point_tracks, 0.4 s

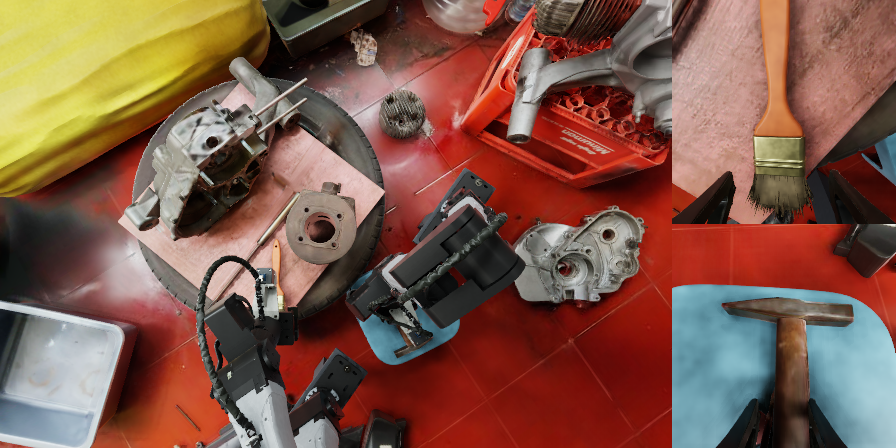R 158 229 815, 29 67 68, -88 47 -8, 36. L -129 184 699, 1 -13 99, 100 -2 -1, 69. Camera 971, 0 -12 -99
0: (391.5, 291.4, 0.733)
1: (410.0, 311.6, 0.817)
2: (390.5, 322.8, 0.812)
10: (262.1, 337.7, 0.580)
11: (296.1, 310.7, 0.698)
12: (254.2, 311.4, 0.699)

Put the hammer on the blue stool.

0: (394.4, 286.4, 0.702)
1: (413.8, 306.4, 0.788)
2: (393.0, 317.6, 0.786)
10: (264.5, 329.5, 0.606)
11: (292.8, 303.6, 0.725)
12: (259.3, 304.5, 0.725)
